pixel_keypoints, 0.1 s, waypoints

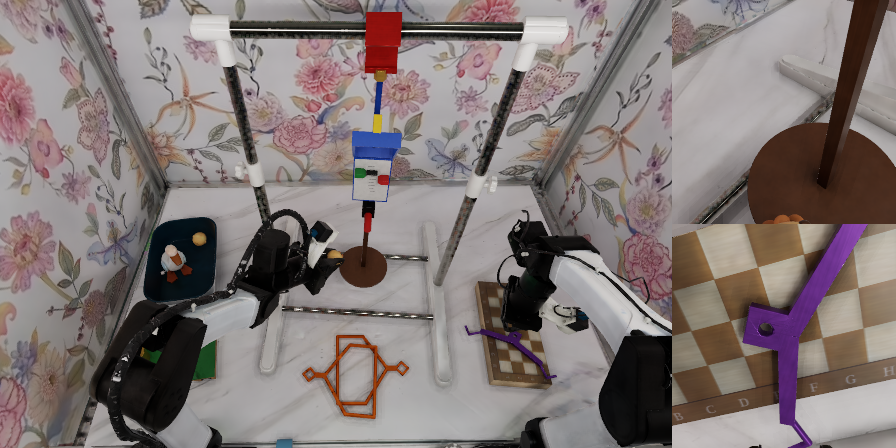R 360 202 840, 1 64 77, -35 72 -60, 25. L -3 73 887, 74 -21 64, 61 61 -50, 27. Camera 887, 0 -64 -77

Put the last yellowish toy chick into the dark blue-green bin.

R694601500674630502672662498 L441593463493579468483562464
